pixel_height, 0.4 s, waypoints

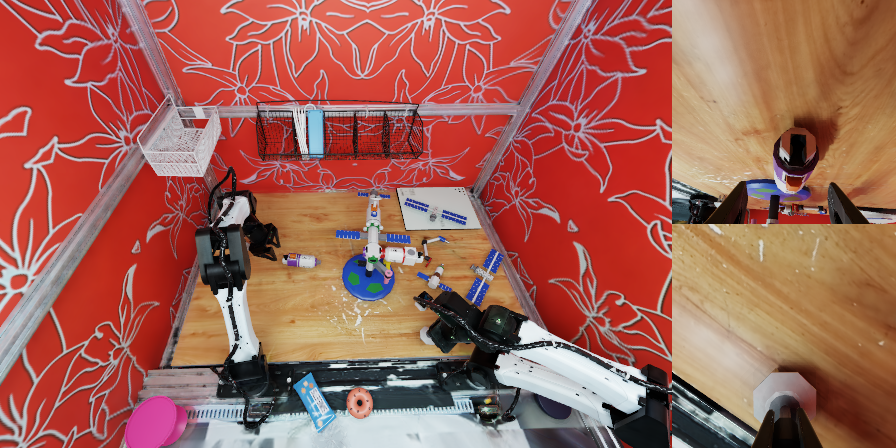R 285 802 263, -22 93 28, 78 0 62, 16. L -205 785 527, 42 90 -9, 7 6 100, 55. Camera 863, 0 77 64, 100 -1 0

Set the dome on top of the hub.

R432332061500500500484 L276251073509500489499
